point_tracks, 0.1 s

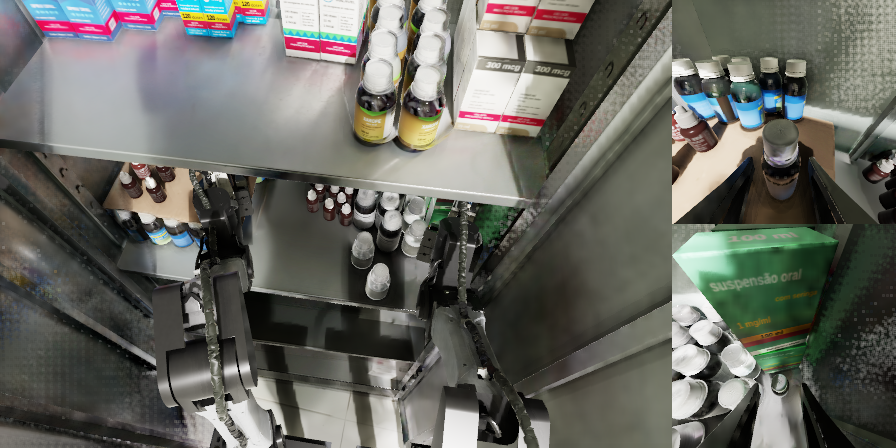R 219 10 818, 27 -46 84, 95 28 -15, 43. L -227 -93 858, -22 -72 66, 98 -19 11, 56. Camera 843, 0 -50 -87
0: (447.6, 263.6, 0.716)
1: (434.8, 224.7, 0.822)
2: (467.6, 234.3, 0.813)
10: (224.9, 220.0, 0.779)
11: (241.3, 173.8, 0.862)
12: (203.1, 180.6, 0.854)

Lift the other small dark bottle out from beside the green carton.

0: (447.9, 262.4, 0.738)
1: (434.7, 222.9, 0.842)
2: (466.8, 232.3, 0.834)
10: (224.9, 220.0, 0.779)
11: (241.4, 173.7, 0.862)
12: (202.9, 180.6, 0.854)
